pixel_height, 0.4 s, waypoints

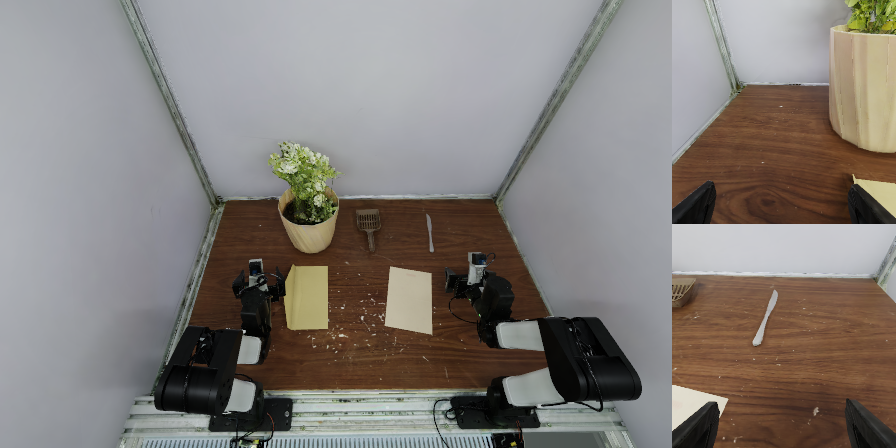R 394 802 496, -1 34 94, 100 -2 2, 92. L -226 772 471, -18 17 97, 98 8 17, 94. Camera 884, 0 76 65, 100 0 0

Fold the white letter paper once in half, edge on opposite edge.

R455269079476475482495 L282282104487532502500
